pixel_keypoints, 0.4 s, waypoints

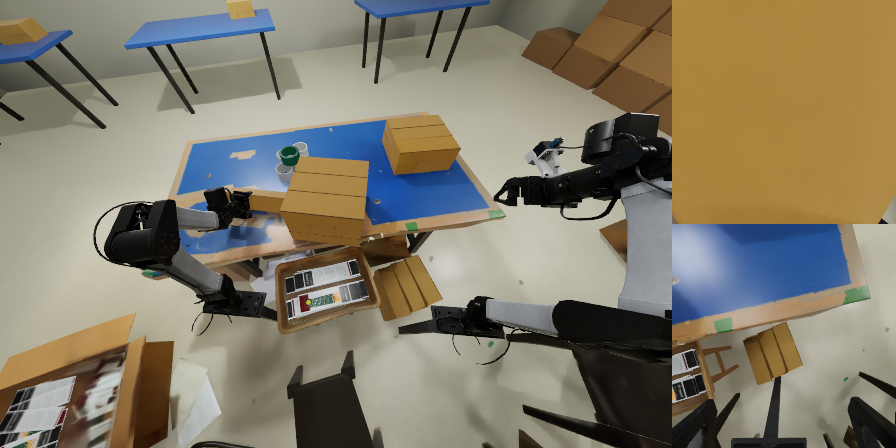R 484 -68 503, 5 6 100, 100 4 -6, 95. L -383 -105 846, 17 -41 89, 5 -90 -43, 69. Camera 717, -3 -52 -85

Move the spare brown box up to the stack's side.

L396484492413454497416490499
